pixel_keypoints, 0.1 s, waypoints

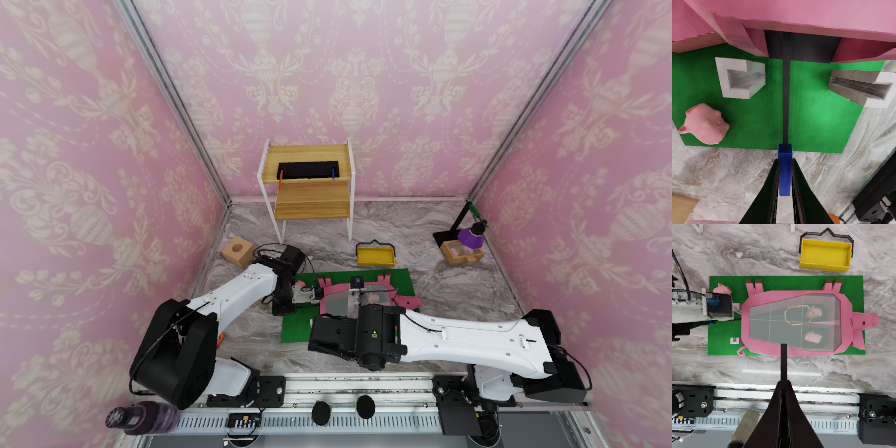R 50 247 579, -2 20 98, 100 -4 2, 6. L -150 263 740, 0 64 77, 12 77 -63, 14. Camera 797, 0 -63 -77

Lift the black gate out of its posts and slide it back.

R526667501516648501523647500 L454596506462624511461614500
